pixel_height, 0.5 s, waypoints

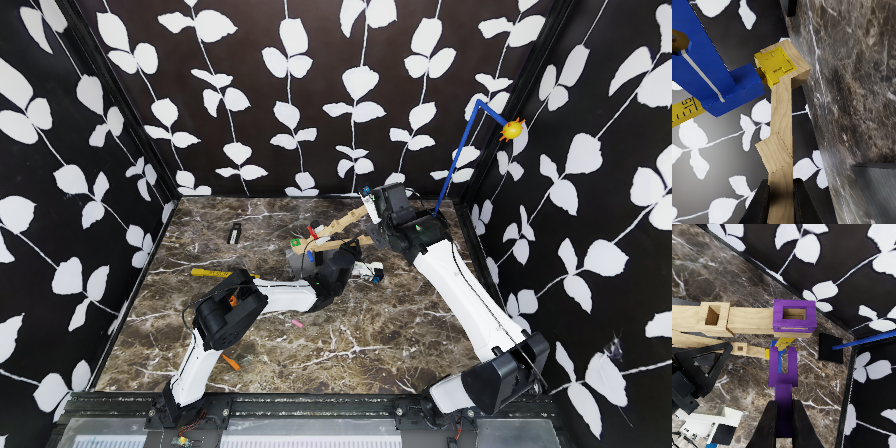R 130 597 499, 1 67 74, 83 -41 37, 11. L 65 762 549, 35 22 91, -26 96 -13, 15. Camera 892, 1 77 64, 100 -1 0

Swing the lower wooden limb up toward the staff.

R384218305503501502489 L354244130500500500485
